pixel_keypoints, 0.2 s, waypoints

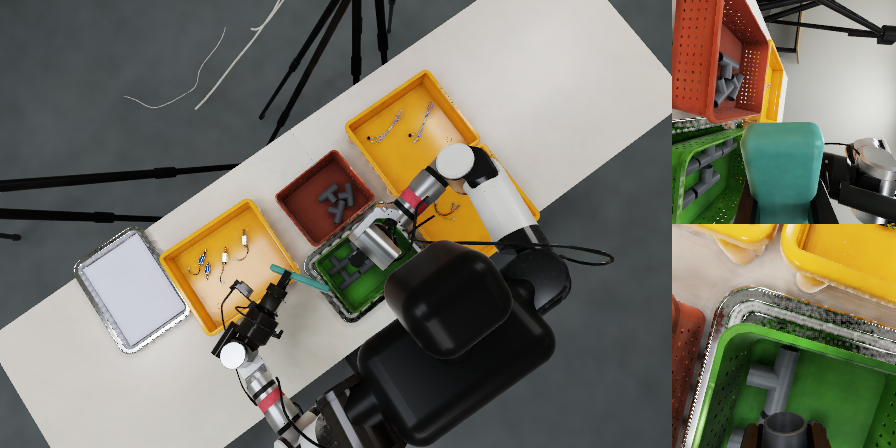R 136 27 1161, 19 -6 98, 82 56 -12, 23. L -137 145 1064, 34 -90 27, 1 -29 -96, 28. Camera 1271, 0 -11 -99

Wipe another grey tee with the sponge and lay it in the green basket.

R557538523560524517563531520 L414664495431600509432601484
